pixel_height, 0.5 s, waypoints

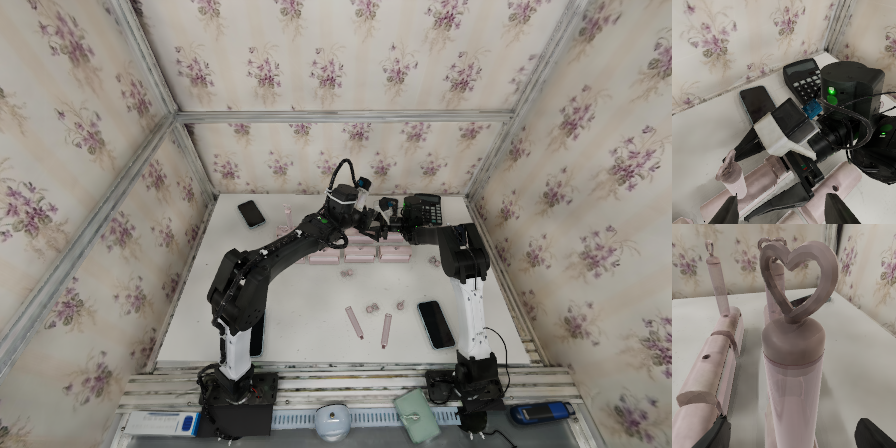R 106 775 641, -98 12 12, 13 4 99, 73. L 106 638 581, 58 46 67, 79 -10 -61, 50. Camera 875, 1 77 63, 100 -1 0

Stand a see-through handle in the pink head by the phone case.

R371217140510499501501 L372232218464495512496
